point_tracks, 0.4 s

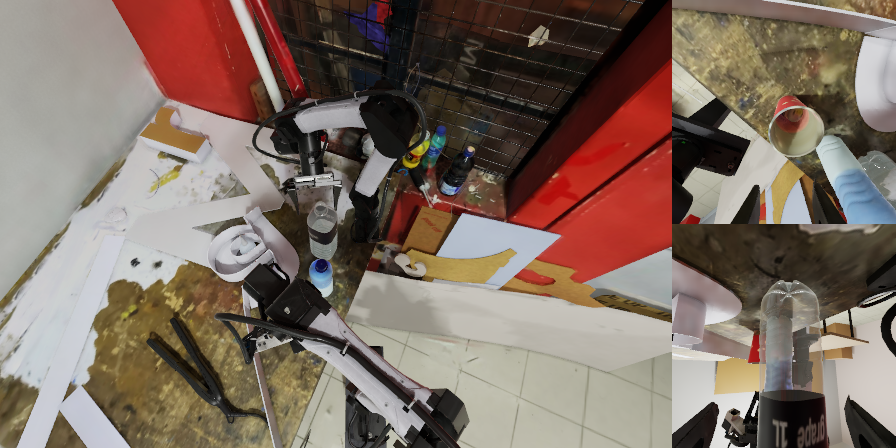R -50 -41 857, 10 96 25, 99 -12 6, 91. L -71 215 696, -6 39 92, -43 -84 33, 34. Camera 895, 0 -44 -90
0: (311.2, 161.5, 0.828)
1: (295.6, 210.7, 0.854)
2: (337.9, 205.7, 0.861)
10: (299.9, 319.2, 0.586)
11: (297.4, 314.2, 0.705)
12: (307.6, 338.4, 0.687)

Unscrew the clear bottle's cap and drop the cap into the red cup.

done
